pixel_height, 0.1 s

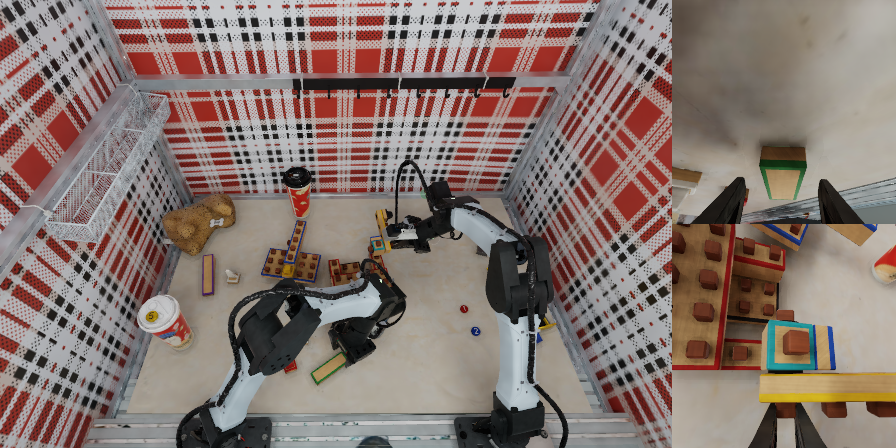R 164 798 586, -67 73 10, -18 -29 94, 13. L 12 866 295, -29 94 -20, 57 0 -82, 50. Camera 899, 0 77 64, 100 1 0

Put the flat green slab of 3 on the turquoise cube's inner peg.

R395245101500500500487 L343357023500500499499
